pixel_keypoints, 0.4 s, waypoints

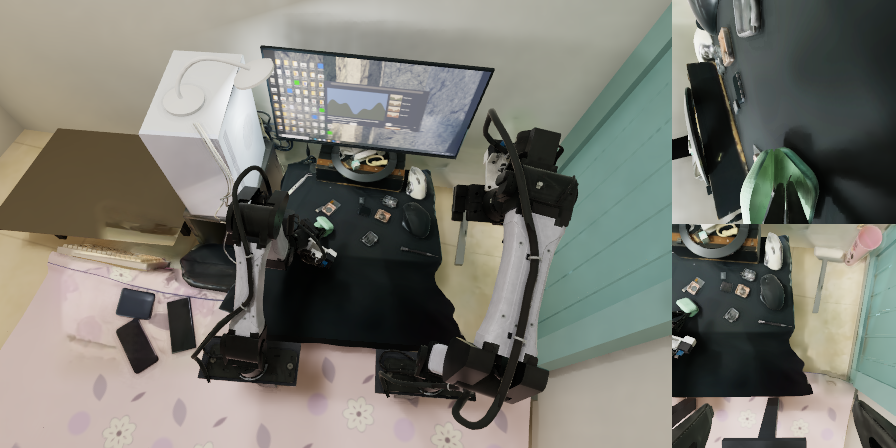R 279 -29 746, 3 4 100, 100 8 -3, 92. L -42 23 1167, 61 -21 76, -41 74 53, 0. Camera 1062, 1 -48 -88

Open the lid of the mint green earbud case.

R668469500 L460527509485520511489507505
